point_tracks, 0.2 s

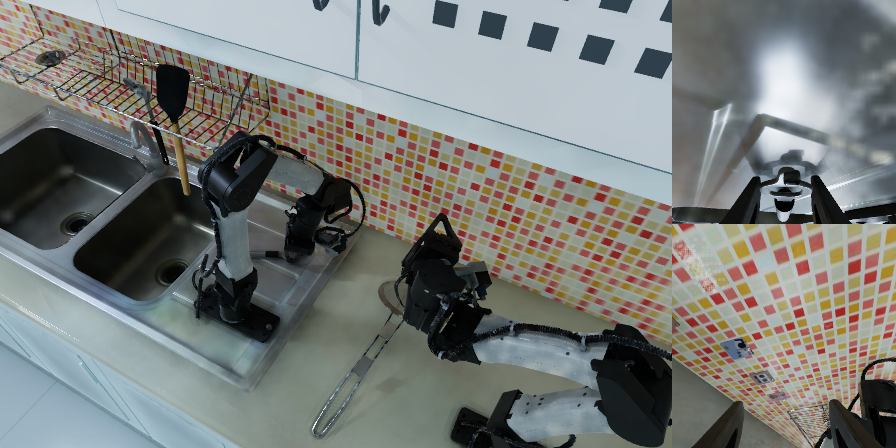R 180 10 931, 24 -75 62, -29 55 78, 59. L -109 72 1259, -34 63 69, -1 74 -68, 35. Camera 994, 0 -67 -74
0: (426.3, 282.9, 0.857)
1: (444.5, 217.0, 0.900)
2: (425.2, 240.6, 0.962)
10: (306.4, 222.4, 1.176)
11: (291.1, 262.0, 1.241)
12: (292.6, 244.7, 1.278)

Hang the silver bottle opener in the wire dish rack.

0: (426.3, 282.8, 0.857)
1: (444.5, 216.7, 0.900)
2: (425.0, 240.6, 0.962)
10: (306.4, 209.3, 1.149)
11: (294.3, 245.6, 1.227)
12: (294.6, 239.3, 1.241)
